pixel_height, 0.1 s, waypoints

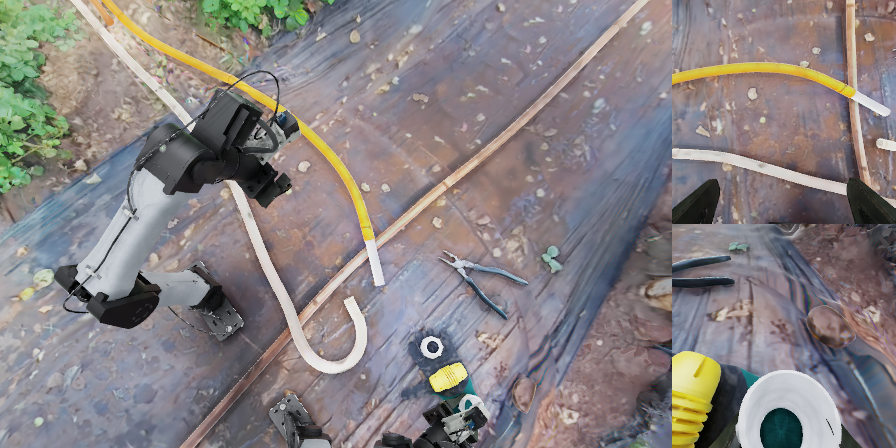R 291 959 -133, 75 44 49, 59 -10 -80, 48. L -121 692 313, 36 88 30, 64 0 -77, 91. Camera 1002, 0 96 29, 100 0 0

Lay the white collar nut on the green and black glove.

R468406040497501499516 L272170310500499501501
